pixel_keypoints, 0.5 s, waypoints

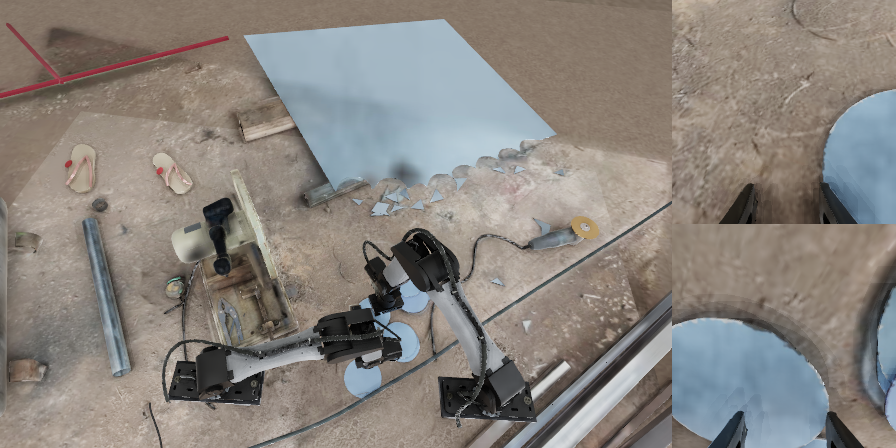R 159 291 1226, -2 56 83, 95 -24 19, 51. L 51 333 1215, -23 -32 92, 97 -14 20, 41. Camera 1224, 2 -52 -85

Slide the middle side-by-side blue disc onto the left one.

R550611491535632495553630490 L528681505529646506508652508
